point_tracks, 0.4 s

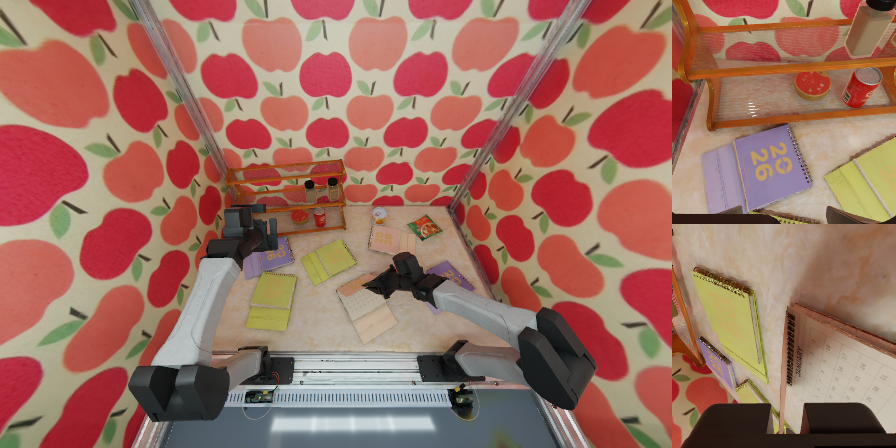R 105 226 726, -60 18 78, 35 93 5, 1. L -248 68 695, -3 -15 99, 100 -3 2, 73. Camera 799, -1 -65 -76
0: (391.5, 288.4, 0.633)
1: (363.8, 283.3, 0.726)
2: (365.7, 288.5, 0.727)
10: (251.6, 253.6, 0.577)
11: (278.4, 242.9, 0.697)
12: (251.6, 243.8, 0.694)

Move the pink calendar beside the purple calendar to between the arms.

0: (389.4, 287.7, 0.638)
1: (368.0, 276.1, 0.746)
2: (368.4, 281.4, 0.747)
10: (251.6, 253.7, 0.577)
11: (278.4, 242.9, 0.697)
12: (251.6, 243.9, 0.695)
